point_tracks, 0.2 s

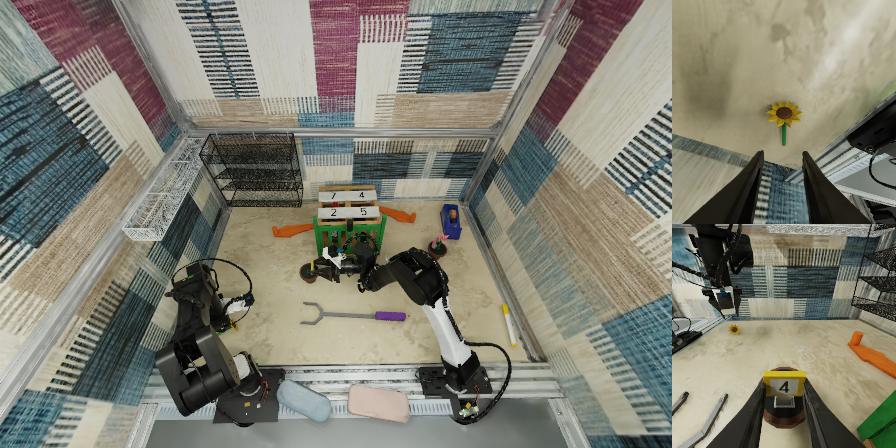R -75 157 926, -100 5 7, 1 -76 65, 37. L -368 316 816, -9 68 73, 46 68 -57, 39. Camera 897, -2 -64 -77
0: (348.4, 266.1, 0.918)
1: (314.9, 274.3, 0.908)
2: (315.8, 260.5, 0.945)
10: (210.8, 306.4, 0.729)
11: (222.6, 331.6, 0.800)
12: (218.8, 314.9, 0.833)

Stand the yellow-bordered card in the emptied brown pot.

0: (348.7, 266.9, 0.922)
1: (315.6, 270.8, 0.925)
2: (315.9, 266.0, 0.938)
10: (210.8, 306.4, 0.729)
11: (222.7, 331.5, 0.800)
12: (218.9, 315.0, 0.833)
